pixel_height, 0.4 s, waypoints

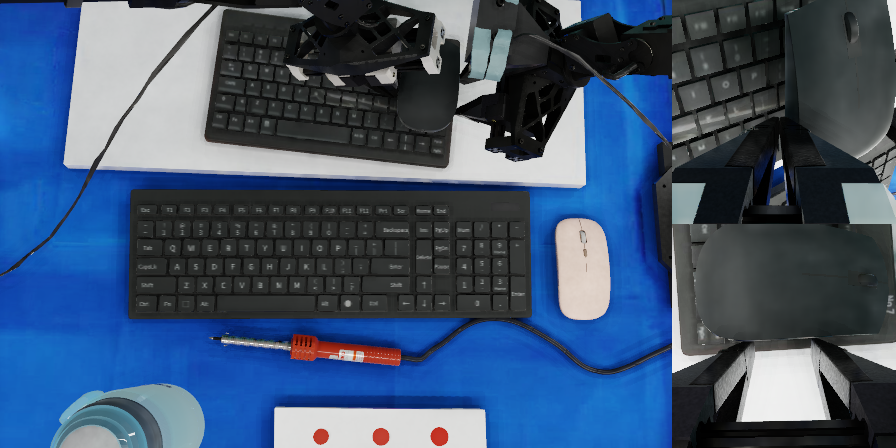R 169 694 282, -55 82 12, 16 -4 99, 32. L 93 695 291, 48 87 -9, 86 -49 -15, 0. Camera 764, 5 98 20, 100 -5 0

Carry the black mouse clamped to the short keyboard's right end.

R512100070499494502499 L471097098502495491500
